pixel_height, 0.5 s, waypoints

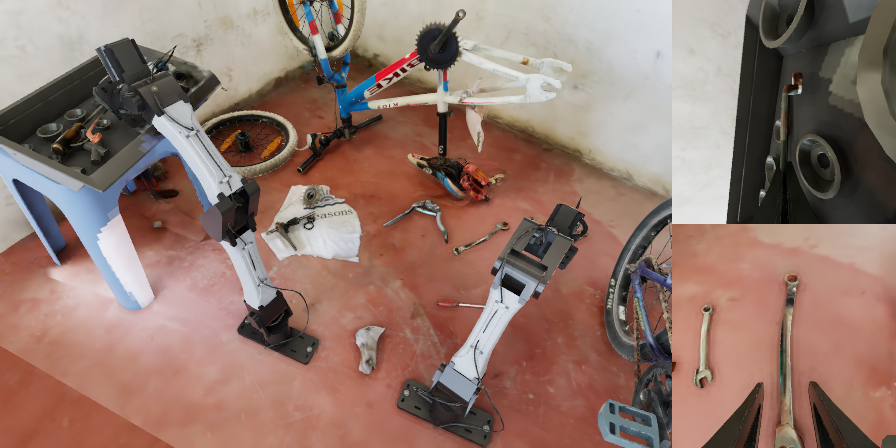R 598 938 783, 50 73 47, 68 0 -73, 45. L -478 502 843, -66 42 62, 50 87 -5, 4. Camera 983, 0 72 69, 100 1 0

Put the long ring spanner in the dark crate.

R556252045500500500501 L113099487501500501496
